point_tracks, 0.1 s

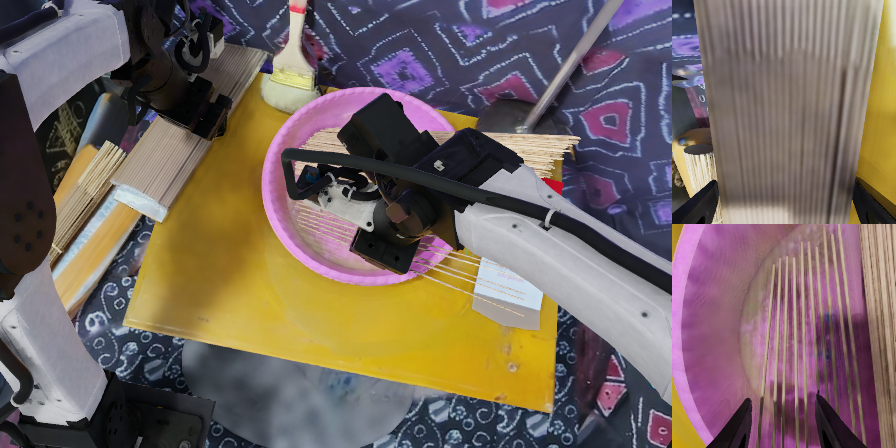R 47 17 652, -21 22 95, 39 -88 29, 43. L -205 -153 746, 8 17 98, 89 43 -14, 92. Camera 675, 0 -31 -95
0: (407.5, 214.8, 0.537)
1: (364.8, 260.8, 0.643)
2: (383.6, 215.4, 0.661)
10: (155.7, 77.9, 0.628)
11: (224.8, 131.4, 0.738)
12: (157.1, 99.8, 0.754)

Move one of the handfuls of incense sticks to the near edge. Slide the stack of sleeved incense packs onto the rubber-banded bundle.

0: (409.9, 221.2, 0.546)
1: (370.2, 267.1, 0.652)
2: (389.2, 223.1, 0.670)
10: (156.0, 80.1, 0.631)
11: (225.0, 133.8, 0.740)
12: (157.1, 103.7, 0.757)
